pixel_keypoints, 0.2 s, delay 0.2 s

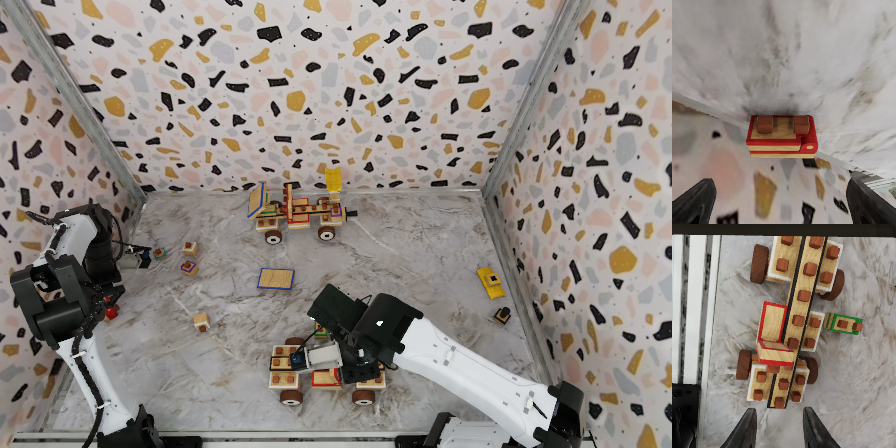R 19 262 716, -18 51 84, -20 -86 48, 34. L -598 174 956, -27 78 57, 62 59 -51, 90. Camera 907, -3 -63 -77

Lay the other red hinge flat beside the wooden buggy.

R525681500513726498506679502 L266562515277634513263588516
